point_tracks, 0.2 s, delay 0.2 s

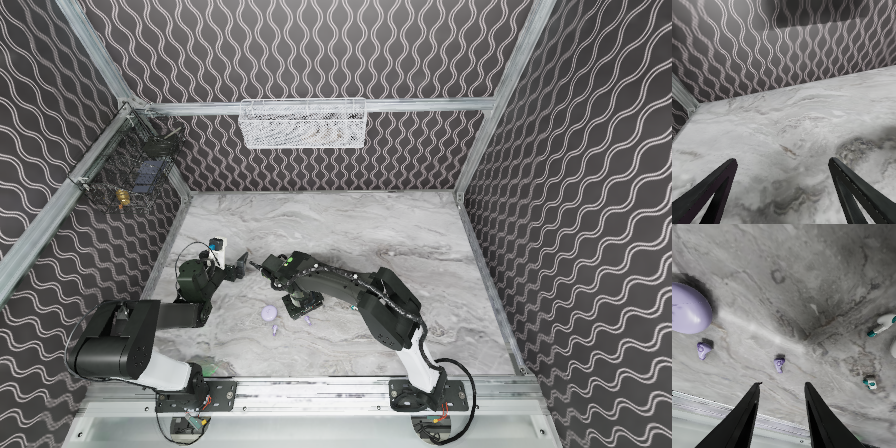R -88 256 840, 3 63 78, 87 -40 29, 45. L -334 90 913, 20 -57 79, 97 22 -8, 90. Camera 875, -1 -62 -79
0: (301.2, 293.1, 0.747)
1: (296.3, 316.2, 0.831)
2: (316.1, 305.5, 0.850)
10: (211.5, 279.3, 0.817)
11: (248.1, 255.9, 0.908)
12: (215.8, 248.2, 0.917)

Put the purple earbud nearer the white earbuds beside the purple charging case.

0: (301.2, 297.8, 0.758)
1: (296.3, 320.3, 0.842)
2: (315.9, 309.3, 0.861)
10: (211.5, 279.2, 0.817)
11: (248.1, 255.9, 0.908)
12: (215.8, 248.1, 0.917)
